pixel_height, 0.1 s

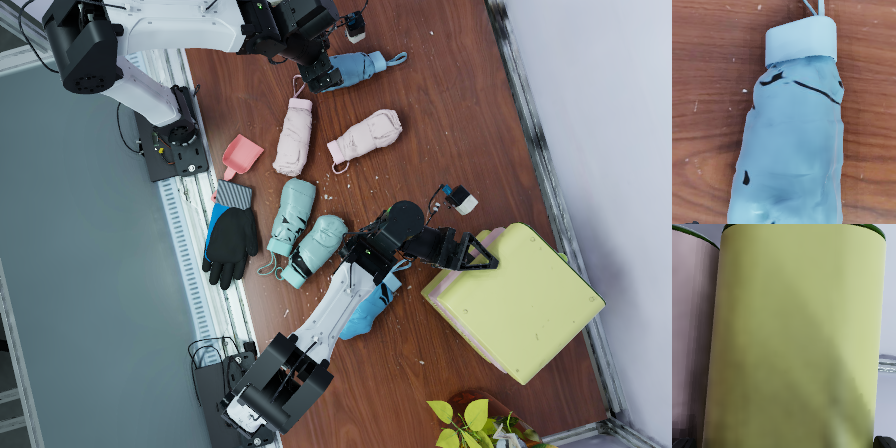R 249 722 -24, 94 9 -32, 9 -100 0, 73. L -16 822 386, 46 87 16, 33 0 -94, 82. Camera 915, -1 100 6, 100 1 0

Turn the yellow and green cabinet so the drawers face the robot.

R478251236506480494459 L331062093500500500501
